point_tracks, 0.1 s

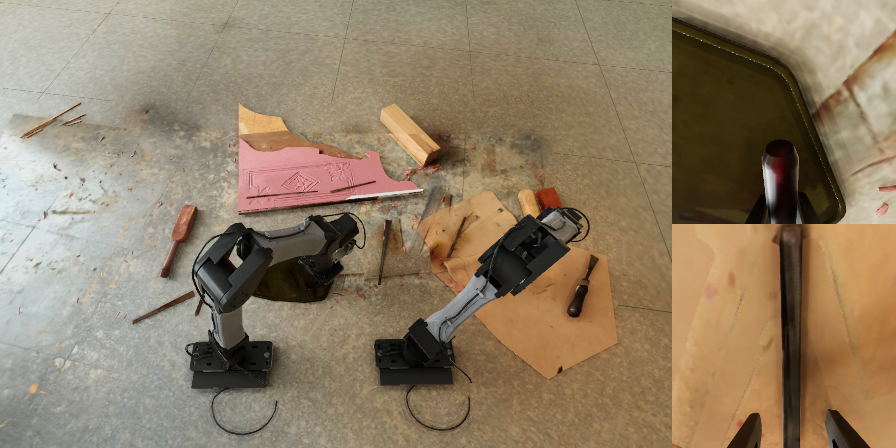R 504 127 1036, -3 51 86, 69 63 -35, 43. L -39 144 1014, -3 50 86, 69 63 -35, 16. Camera 980, 2 -51 -86
0: (533.4, 249.4, 0.933)
1: (503.3, 261.3, 1.047)
2: (522.4, 276.0, 1.025)
10: (321.8, 257.5, 0.910)
11: (326.4, 280.1, 1.008)
12: (317.7, 271.3, 1.020)

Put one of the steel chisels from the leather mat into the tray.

0: (530.7, 252.4, 0.950)
1: (502.1, 263.0, 1.065)
2: (520.5, 277.5, 1.043)
10: (320.5, 262.6, 0.924)
11: (322.7, 283.2, 1.023)
12: (318.0, 278.3, 1.030)
